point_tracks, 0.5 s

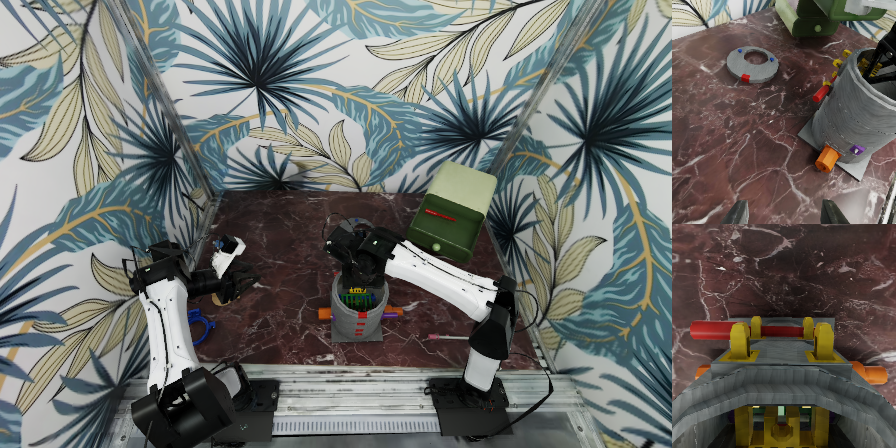R 65 154 766, -2 39 92, 100 -2 3, 46. L -213 125 705, 72 -5 69, 62 50 -61, 39. Camera 890, 2 -61 -79
0: (364.8, 269.7, 0.655)
1: (347.7, 280.5, 0.765)
2: (371.9, 279.9, 0.767)
10: (201.2, 282.9, 0.622)
11: (256.6, 280.7, 0.687)
12: (246.5, 266.5, 0.723)

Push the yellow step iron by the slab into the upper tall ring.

0: (364.7, 269.3, 0.656)
1: (344.9, 279.6, 0.766)
2: (374.6, 279.1, 0.768)
10: (201.2, 282.9, 0.622)
11: (256.7, 280.8, 0.686)
12: (246.4, 266.4, 0.723)
